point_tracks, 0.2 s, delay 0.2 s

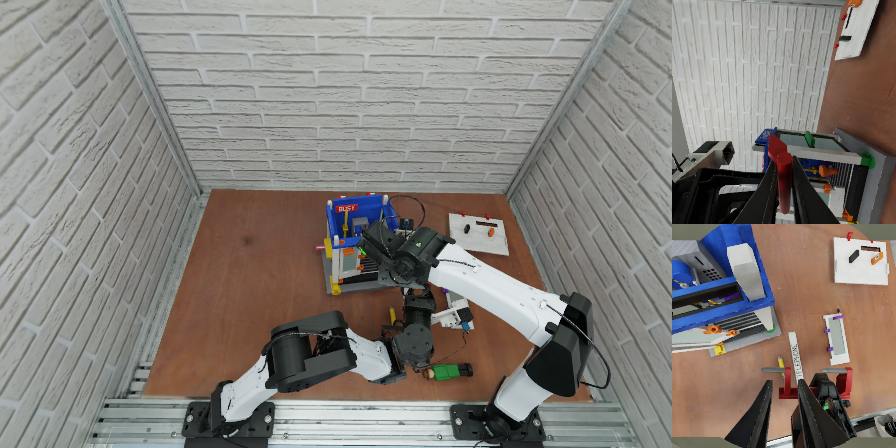R 157 116 791, 16 19 97, 98 8 -18, 25. L 201 136 797, 18 -81 55, 9 57 82, 11. Camera 897, 1 -62 -78
0: (403.6, 269.6, 0.675)
1: (392.1, 271.6, 0.795)
2: (411.4, 273.7, 0.787)
10: (417.4, 330.0, 0.731)
11: (418.8, 283.3, 0.809)
12: (420.3, 277.8, 0.784)

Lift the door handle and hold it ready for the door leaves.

0: (405.5, 268.0, 0.632)
1: (392.8, 270.2, 0.752)
2: (413.7, 272.6, 0.744)
10: (417.6, 329.7, 0.729)
11: (419.2, 281.8, 0.803)
12: (420.1, 278.2, 0.786)
